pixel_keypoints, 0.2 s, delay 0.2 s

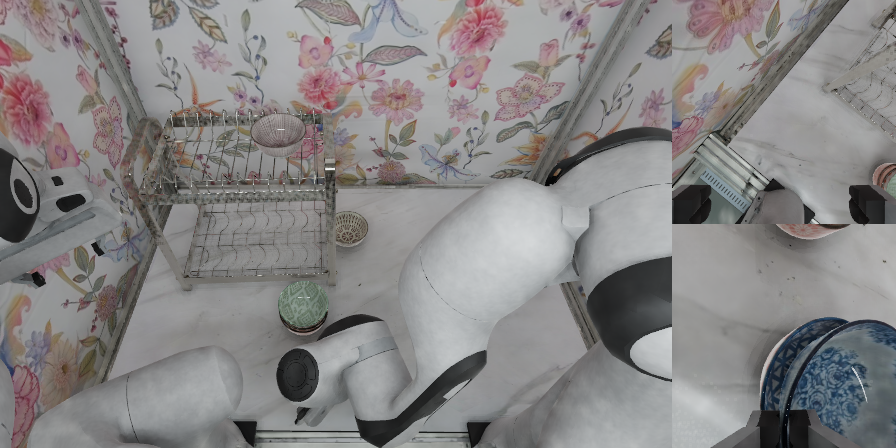R 28 313 773, 29 37 88, 64 -76 11, 5. L -415 61 591, 0 64 77, 77 -49 41, 78. Camera 880, 0 -64 -77

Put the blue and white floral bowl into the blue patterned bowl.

R492731512501748509517718513 L186483500
